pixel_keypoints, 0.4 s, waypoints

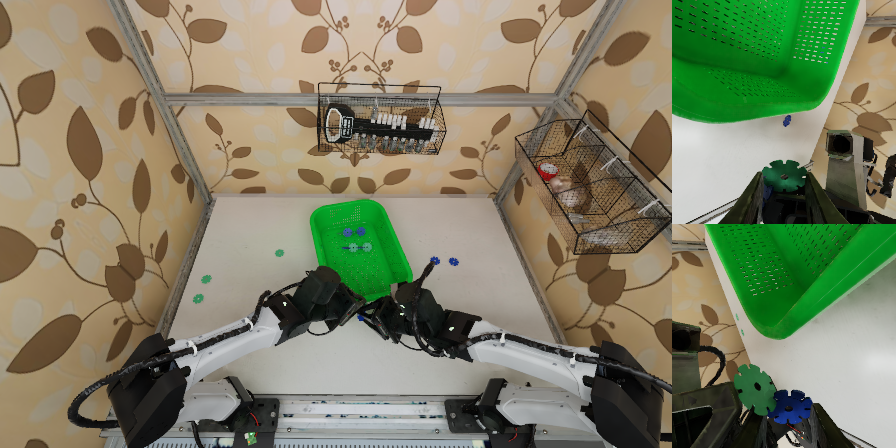R 74 233 777, -71 9 70, 49 77 40, 31. L 58 205 781, 70 12 70, 52 -76 -39, 31. Camera 882, 0 -64 -77

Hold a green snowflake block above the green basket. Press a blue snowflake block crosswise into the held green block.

R569637499525620501532636496 L489625500527612503518628497
